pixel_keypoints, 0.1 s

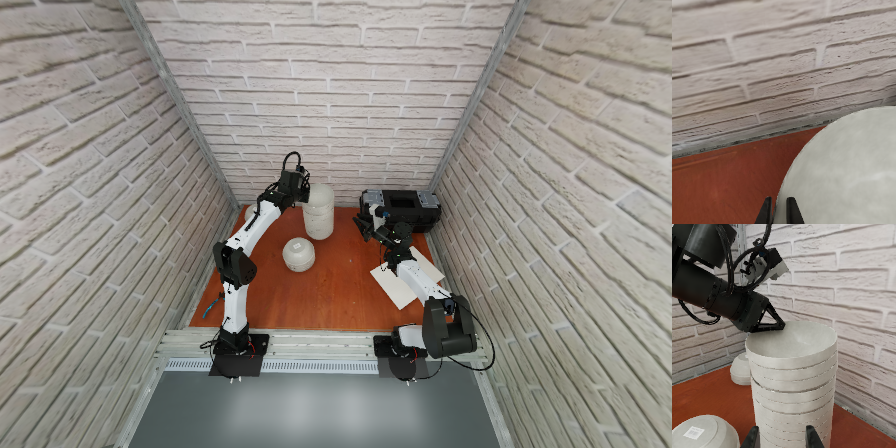R 84 -25 745, -76 -56 34, 65 -57 50, 23. L -151 -154 881, 16 -31 94, 98 19 -10, 7. Camera 877, 1 -64 -77

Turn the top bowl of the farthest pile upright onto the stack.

R547517500517496496525485504 L458457500469451501466449499
